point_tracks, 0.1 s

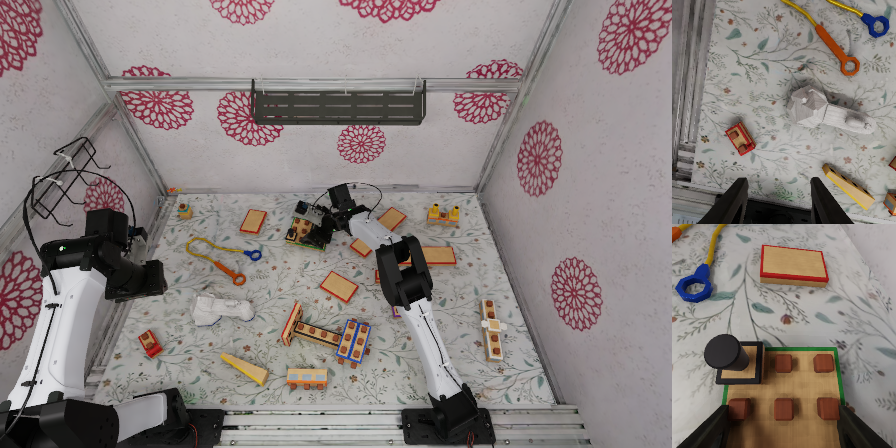R -92 19 1080, -74 20 65, 23 -83 51, 77. L -407 142 752, -4 38 93, 98 -17 11, 45. Camera 890, -1 -63 -77
0: (334.6, 222.4, 1.002)
1: (302.8, 243.1, 1.055)
2: (311.1, 217.6, 1.105)
10: (123.9, 275.3, 0.641)
11: (168.1, 285.3, 0.756)
12: (137.4, 290.9, 0.748)

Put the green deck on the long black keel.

0: (327.4, 216.1, 0.953)
1: (293.5, 226.8, 1.013)
2: (298.9, 210.5, 1.036)
10: (123.9, 275.3, 0.641)
11: (168.2, 285.3, 0.756)
12: (137.3, 290.9, 0.748)
